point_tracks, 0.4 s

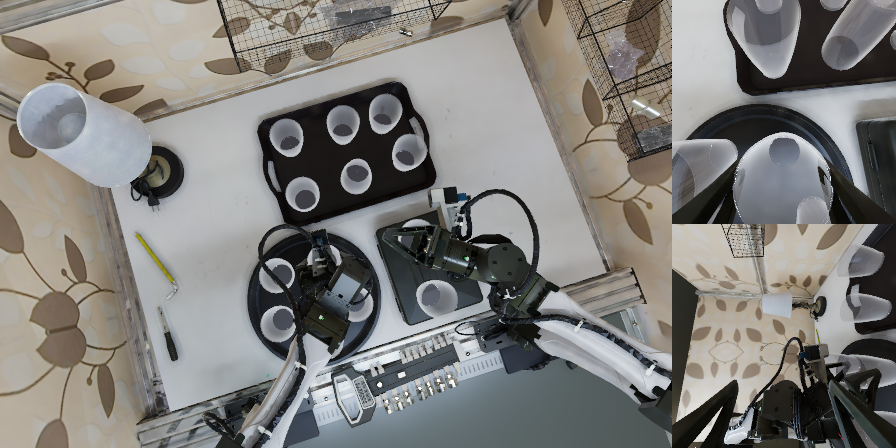R 99 22 695, -95 -30 10, 7 9 99, 94. L -25 82 878, -11 -43 90, 98 -19 3, 75. Camera 974, 0 -11 -99
0: (458.2, 257.5, 0.683)
1: (394.1, 234.3, 0.639)
2: (389.8, 238.0, 0.752)
10: (329.7, 292.3, 0.770)
11: (345.5, 256.7, 0.879)
12: (303.6, 265.0, 0.877)

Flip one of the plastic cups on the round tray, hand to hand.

0: (463.9, 258.2, 0.687)
1: (400.5, 236.0, 0.642)
2: (395.1, 238.9, 0.755)
10: (320.0, 301.0, 0.699)
11: (337.6, 255.5, 0.793)
12: (312.3, 260.4, 0.803)
